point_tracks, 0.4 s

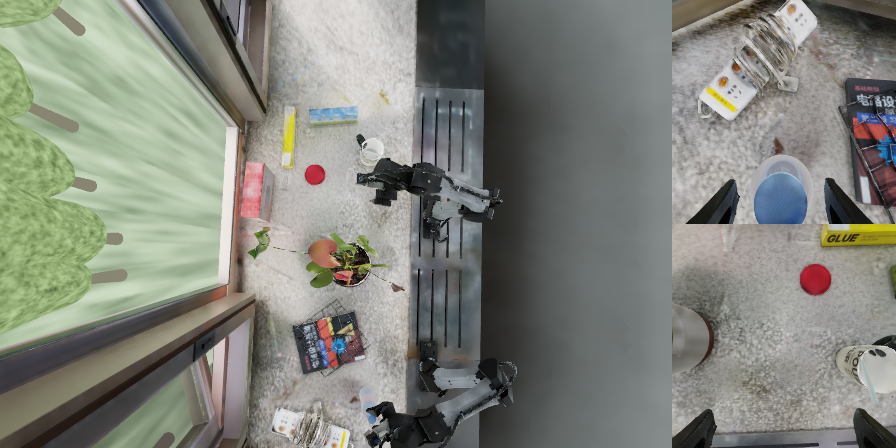R 129 -124 1137, -46 3 89, 8 -99 7, 93. L 127 680 1177, -69 28 67, -32 -94 6, 59. Camera 1437, 0 -7 -100
0: (396.3, 182.0, 1.030)
1: (373.0, 203.7, 1.132)
2: (375.4, 170.5, 1.141)
10: (400.5, 422.9, 1.097)
11: (368.6, 408.0, 1.180)
12: (376.1, 430.2, 1.175)

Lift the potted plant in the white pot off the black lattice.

0: (388.3, 190.3, 1.049)
1: (367.0, 212.1, 1.146)
2: (372.8, 185.2, 1.171)
10: (409.5, 417.9, 1.055)
11: (377.6, 397.2, 1.143)
12: (383.0, 420.3, 1.142)
